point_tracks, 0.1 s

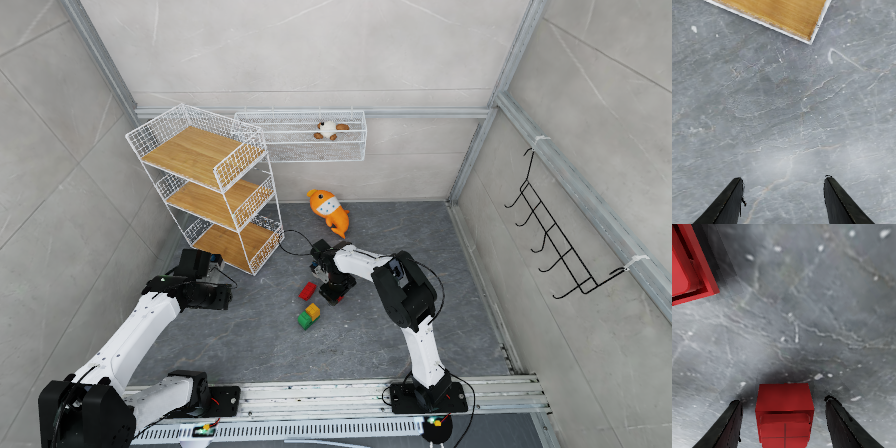R 6 244 961, 1 65 76, 69 -55 47, 57. L -341 216 835, 3 32 95, 100 5 -5, 56. Camera 904, 0 -65 -76
0: (337.8, 278.6, 0.869)
1: (329.9, 304.3, 0.943)
2: (345.6, 289.0, 0.978)
10: (199.9, 294.4, 0.722)
11: (232.3, 298.7, 0.834)
12: (206.8, 297.0, 0.837)

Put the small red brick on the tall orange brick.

0: (337.8, 278.6, 0.869)
1: (330.0, 304.3, 0.943)
2: (345.5, 289.1, 0.978)
10: (199.9, 294.4, 0.721)
11: (232.4, 298.7, 0.833)
12: (206.8, 296.9, 0.837)
